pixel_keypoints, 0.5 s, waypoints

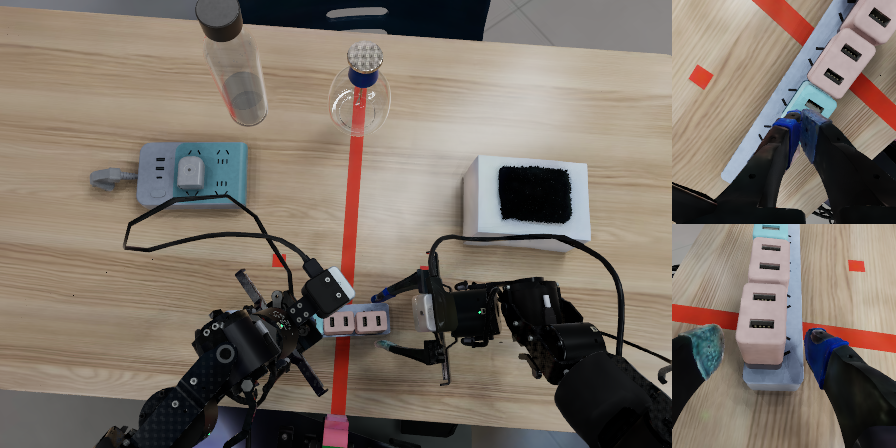R 55 130 703, -91 16 37, -6 -97 25, 49. L -39 122 672, 27 2 96, 59 79 -19, 0. Camera 769, 2 -25 -97

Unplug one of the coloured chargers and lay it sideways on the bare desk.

R627634504539682504536610503 L428678508469664508460645508
